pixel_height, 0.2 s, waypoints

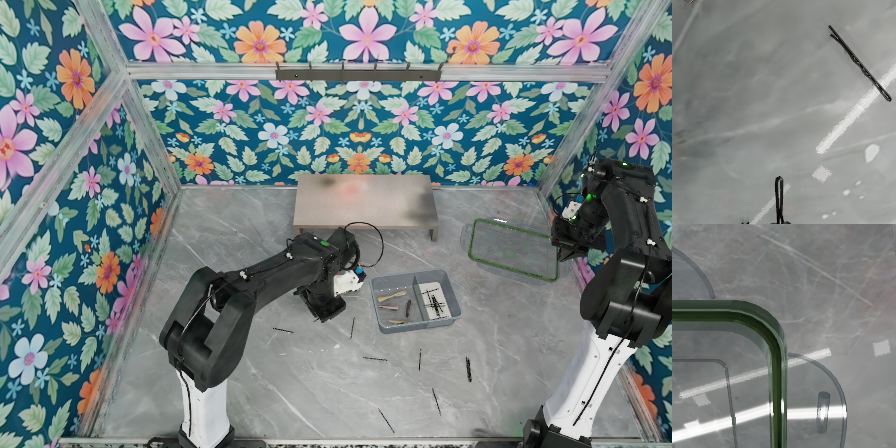R 512 731 499, -1 100 -2, 94 0 -34, 1. L -28 815 400, 2 100 1, 58 0 -81, 1. Camera 886, 0 78 63, 100 0 0

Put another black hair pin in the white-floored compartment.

R561257155500500500499 L328306107503467496499
